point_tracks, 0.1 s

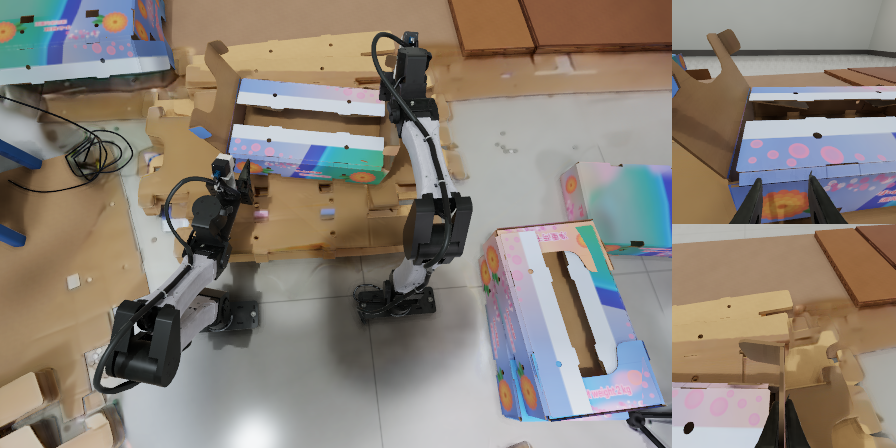R 153 -360 927, 4 -61 79, 100 7 1, 3. L -230 -145 912, 19 -90 40, 98 18 -6, 30. Camera 1017, 3 -36 -93
0: (403.7, 93.3, 0.831)
1: (393.8, 76.8, 0.927)
2: (403.1, 77.4, 0.927)
10: (225.0, 207.6, 0.864)
11: (250.5, 165.6, 0.911)
12: (230.3, 162.1, 0.914)

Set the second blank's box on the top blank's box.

0: (403.6, 93.3, 0.831)
1: (394.3, 76.8, 0.926)
2: (402.5, 77.3, 0.927)
10: (212.3, 206.1, 0.854)
11: (237.1, 161.4, 0.894)
12: (217.1, 161.9, 0.911)
